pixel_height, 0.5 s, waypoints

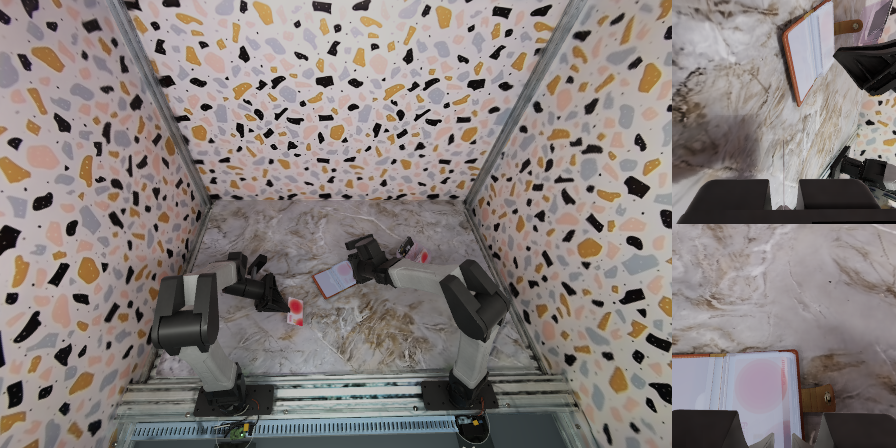R 97 857 501, -33 75 57, 89 5 45, 15. L -131 815 355, 82 58 7, 57 -82 7, 0. Camera 883, 2 75 66, 100 -3 0

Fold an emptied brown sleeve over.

R353278024483497532501 L276339043501509497500
